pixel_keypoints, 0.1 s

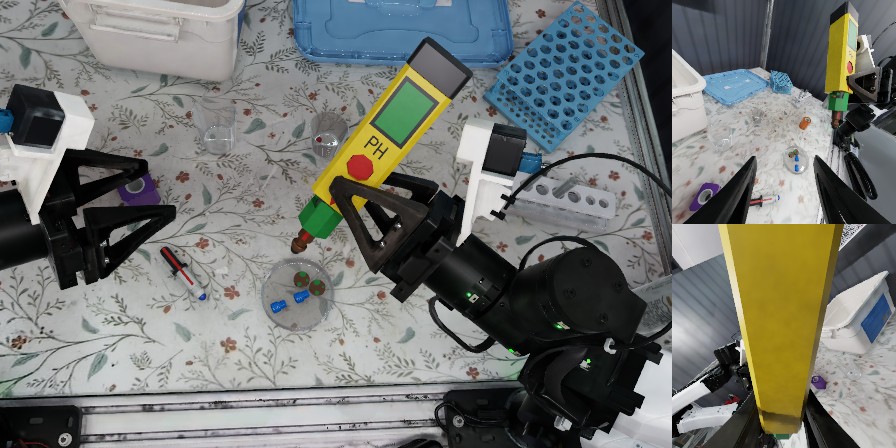R 13 -33 463, -79 -62 0, 29 -37 88, 35. L -163 -27 487, 82 -28 51, 54 68 -49, 57. Camera 694, 11 -34 -93

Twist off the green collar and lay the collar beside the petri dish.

R627581504518438532522431468 L160515420344488430301403446
